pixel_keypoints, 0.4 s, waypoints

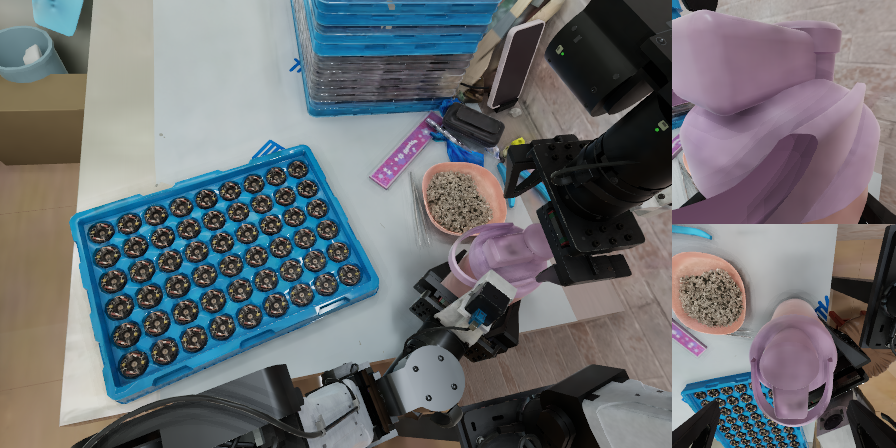R 205 8 422, -11 40 91, 17 91 -38, 95. L 193 71 518, 65 -66 37, 75 62 -21, 82. Camera 566, 10 -45 -89

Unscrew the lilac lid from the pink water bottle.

R734473664656485620690618615 L597690501675615509622552500
